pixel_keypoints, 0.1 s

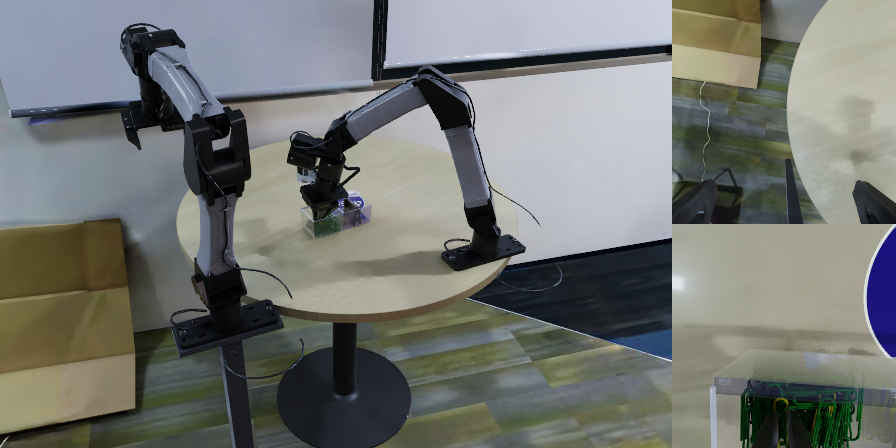R -44 -18 1471, -20 69 70, 84 -24 48, 8. L -359 -176 1230, -17 51 84, 92 -22 32, 92. Camera 815, 0 -84 -54

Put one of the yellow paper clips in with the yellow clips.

R494423492473478488480477487 L323314500356366501298381499
